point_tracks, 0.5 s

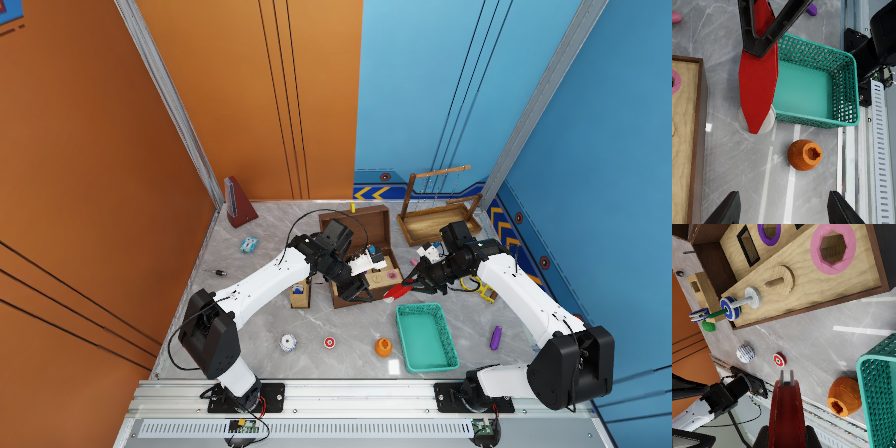R 201 171 773, -67 44 60, 71 60 36, 19. L 85 182 742, 71 56 42, 12 50 -86, 51. Camera 879, -1 -65 -76
0: (446.8, 270.6, 0.701)
1: (403.4, 281.3, 0.765)
2: (412.0, 288.5, 0.780)
10: (336.0, 269.6, 0.691)
11: (370.5, 301.3, 0.711)
12: (364.8, 282.7, 0.772)

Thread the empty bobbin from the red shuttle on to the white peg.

0: (452.8, 281.7, 0.696)
1: (405.7, 289.3, 0.741)
2: (408.5, 294.0, 0.750)
10: (343.7, 272.4, 0.697)
11: (378.3, 304.6, 0.711)
12: (373.7, 286.0, 0.772)
